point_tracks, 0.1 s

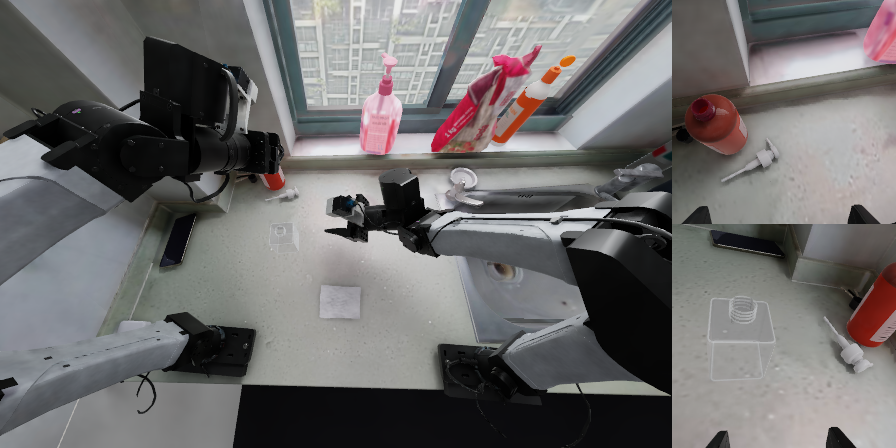R -13 -9 517, -89 4 45, 8 -97 24, 52. L -146 -148 417, 18 -32 93, 98 16 -13, 71. Camera 519, -3 -45 -89
0: (378.0, 217.9, 0.463)
1: (329.4, 234.4, 0.508)
2: (332.0, 206.7, 0.526)
10: (222.6, 150.1, 0.306)
11: (284.7, 153.1, 0.411)
12: (242.7, 148.0, 0.423)

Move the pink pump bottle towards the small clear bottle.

0: (370.9, 218.0, 0.476)
1: (322.7, 244.8, 0.504)
2: (325.0, 202.5, 0.539)
10: (222.6, 150.1, 0.306)
11: (284.6, 153.1, 0.411)
12: (242.8, 148.0, 0.423)
